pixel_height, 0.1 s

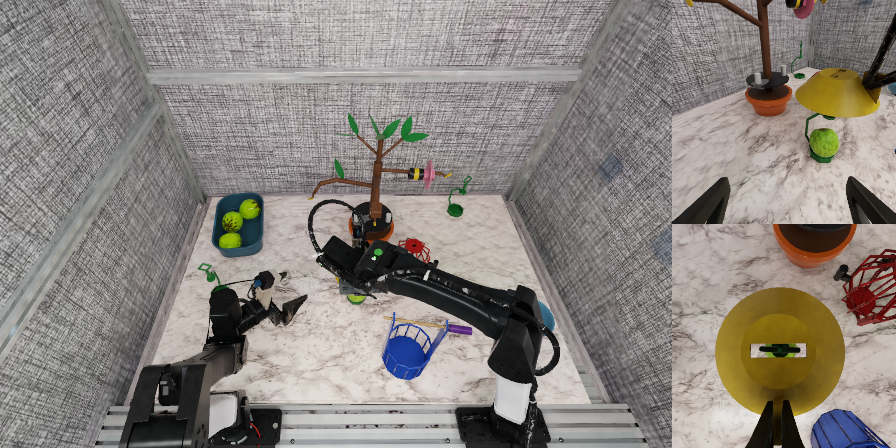R 53 704 410, 1 87 50, 100 -3 2, 6. L -118 738 409, 74 13 66, 67 0 -74, 83. Camera 887, -1 77 64, 100 1 0

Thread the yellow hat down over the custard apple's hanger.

R361280181501501502494 L292287149500500500499
